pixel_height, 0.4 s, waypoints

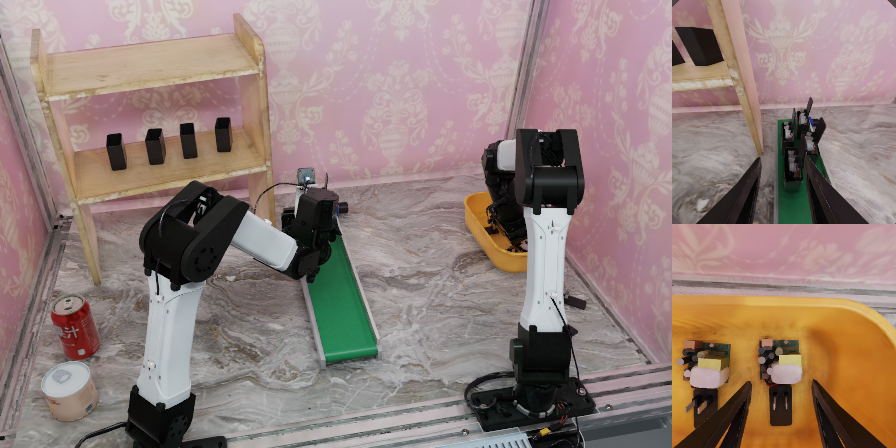R 411 816 1079, 41 91 9, 24 -1 -97, 64. L -61 692 1015, -14 22 97, 99 1 14, 46. Camera 852, 0 58 81, 100 0 0

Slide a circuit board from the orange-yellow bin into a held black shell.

R520247019500500500499 L261184220502504500501
